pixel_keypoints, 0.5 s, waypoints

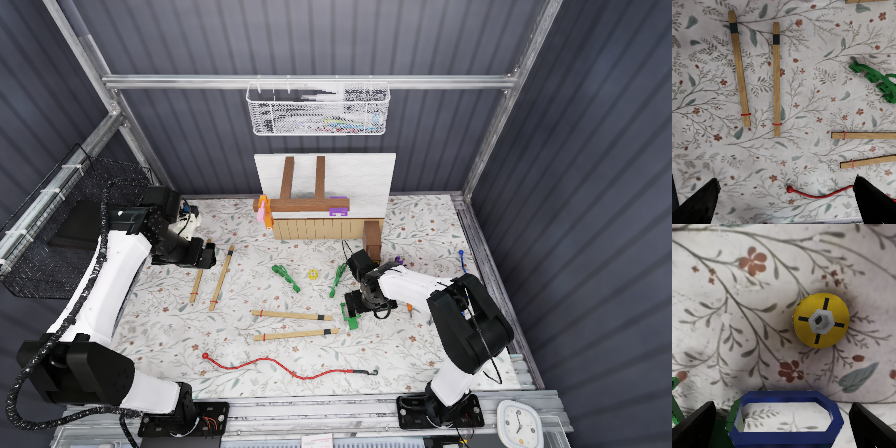R 95 245 928, -2 48 88, 97 -19 13, 91. L -356 91 786, 2 38 93, 100 5 -5, 91. Camera 891, 0 -64 -77

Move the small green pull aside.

R537607500524627504540620496 L334532500381556500337552500
